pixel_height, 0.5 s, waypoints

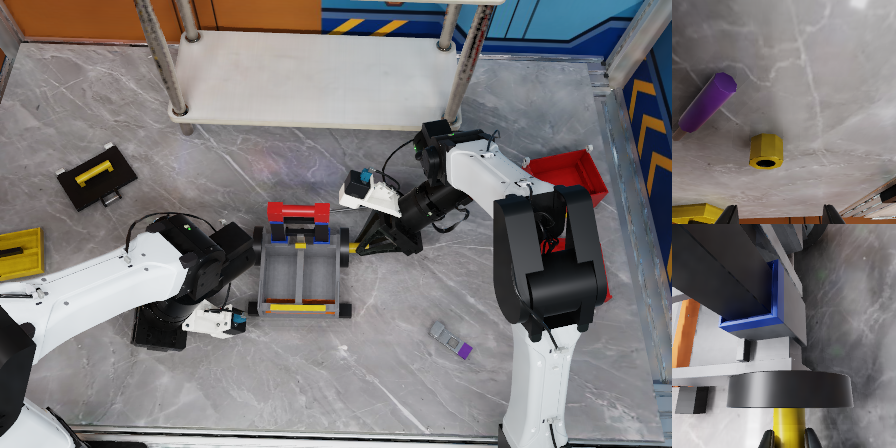R 62 853 374, -71 66 -25, 1 37 93, 16. L -250 834 234, -45 89 -4, 1 -4 -100, 43. Camera 890, 2 90 43, 100 -2 0

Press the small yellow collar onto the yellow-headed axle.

R363245038500500500486 L152328026505501497499
